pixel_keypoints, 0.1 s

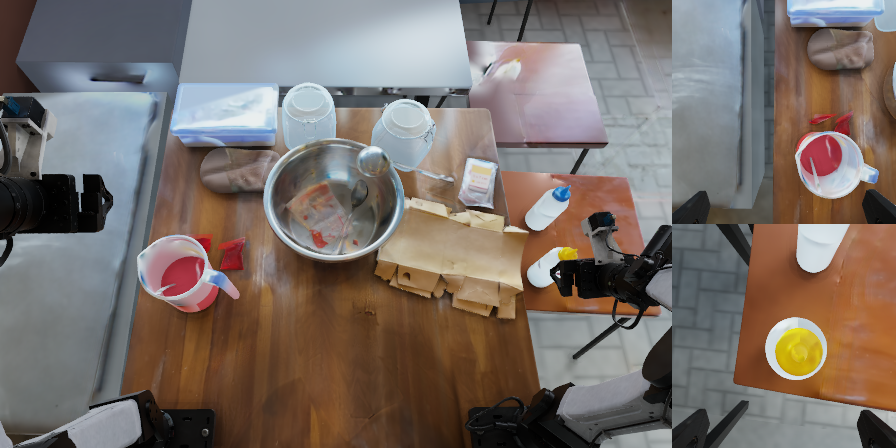R 468 91 901, -10 -3 99, 99 -7 9, 93. L -342 -29 596, -2 -8 100, 100 0 2, 95. Camera 861, 1 -41 -91

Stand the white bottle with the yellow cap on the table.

R769575552703564548760558543 L170471500
